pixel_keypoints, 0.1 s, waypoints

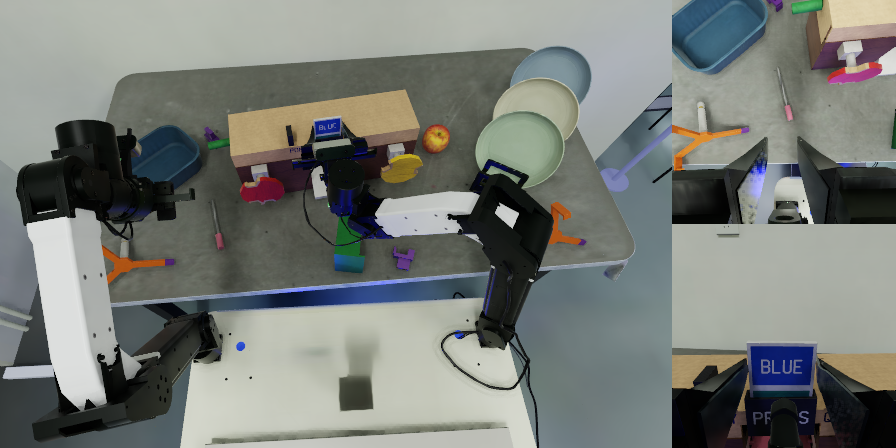R -16 -197 769, -18 -87 45, 98 -15 10, 57. L -301 -30 635, -3 3 100, 100 -9 3, 25. Camera 819, -1 -47 -88

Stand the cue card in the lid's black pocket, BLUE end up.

R503430504483364509500360504 L288463499337472500314475499
